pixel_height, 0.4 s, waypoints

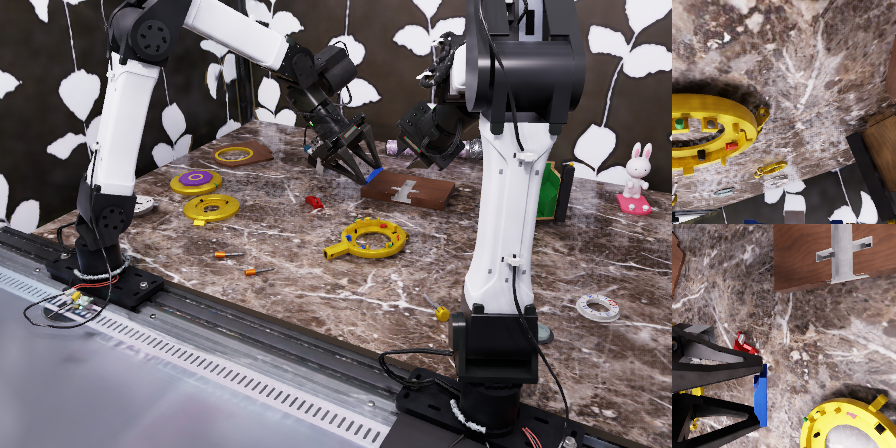R 115 379 926, -37 69 62, 69 66 -32, 23. L 51 425 972, 62 74 -26, 63 -27 73, 43. Camera 527, -1 48 88, 100 1 0

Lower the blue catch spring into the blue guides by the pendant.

R403154153500499501499 L380162120497502489486
